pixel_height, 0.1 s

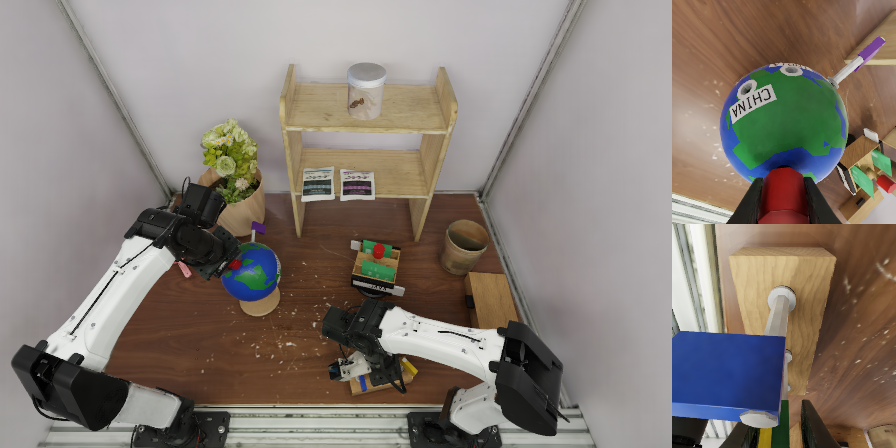R 113 801 239, 25 97 4, -19 1 98, 28. L -240 649 426, 18 93 33, 64 -37 68, 29. Camera 883, 0 77 64, 100 0 0

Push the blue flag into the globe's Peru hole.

R386366081501500502502 L233262234500500500484
